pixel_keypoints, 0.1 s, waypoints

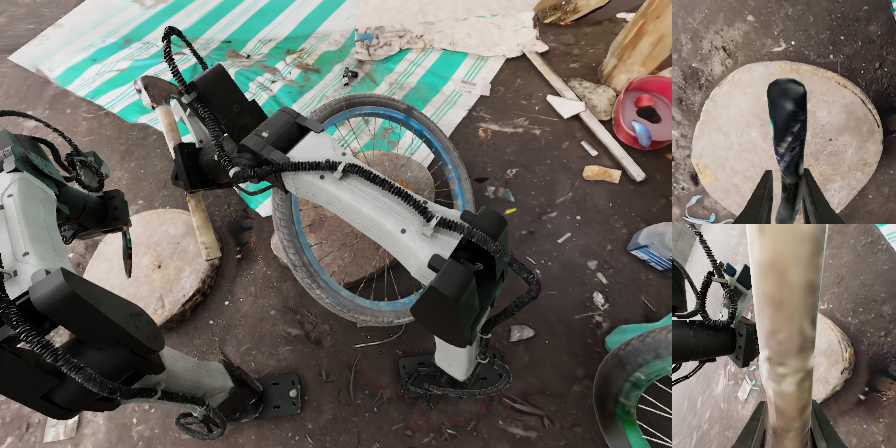R -242 -74 513, -79 14 59, 56 -22 80, 28. L -416 -1 612, -8 19 98, 96 -23 13, 21. Camera 711, -4 -44 -90

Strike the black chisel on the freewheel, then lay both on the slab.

R358434529320467559332465513 L207506518271524509261529517
